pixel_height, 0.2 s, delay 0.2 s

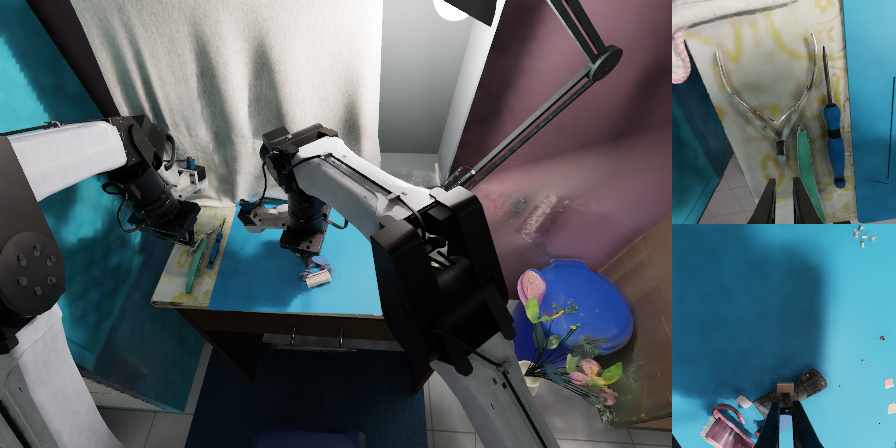R -72 541 345, -11 99 2, 22 1 98, 11. L -298 528 363, 2 100 5, 96 -1 -28, 15. Camera 570, -2 80 60, 100 3 0

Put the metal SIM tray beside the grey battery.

R334239080506531506497 L149240105494499502499
